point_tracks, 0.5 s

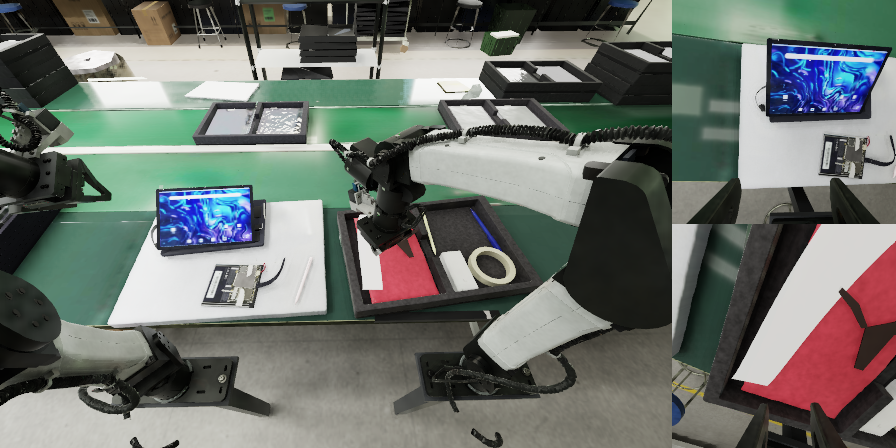R 97 49 565, 0 61 79, 84 -43 33, 29. L -422 -44 448, 10 21 97, 98 -17 -6, 60. Camera 588, 0 -62 -78
0: (390.7, 210.1, 0.470)
1: (372.5, 252.5, 0.556)
2: (390.6, 241.9, 0.573)
10: (-11.3, 169.1, 0.332)
11: (108.0, 193.9, 0.446)
12: (64.4, 202.3, 0.451)

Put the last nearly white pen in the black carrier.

0: (308.9, 223.5, 0.447)
1: (301.3, 258.6, 0.543)
2: (325.7, 261.4, 0.539)
10: (-11.2, 169.1, 0.332)
11: (108.1, 193.9, 0.446)
12: (64.4, 202.4, 0.451)
